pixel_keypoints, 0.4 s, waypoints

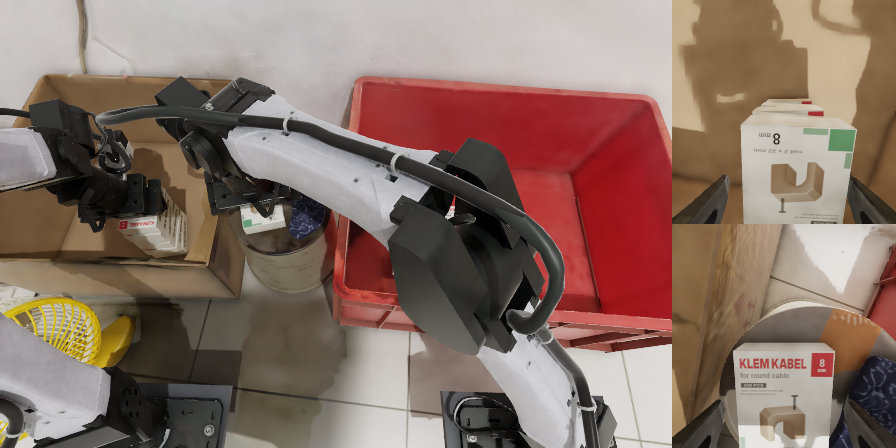R -124 -43 583, -6 17 98, 97 -20 10, 84. L -360 -28 659, -4 19 98, 99 -13 6, 84. Camera 730, 0 -43 -90

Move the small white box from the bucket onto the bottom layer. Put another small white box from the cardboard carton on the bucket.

R412432519392476515458457514 L265450502335472501275484502
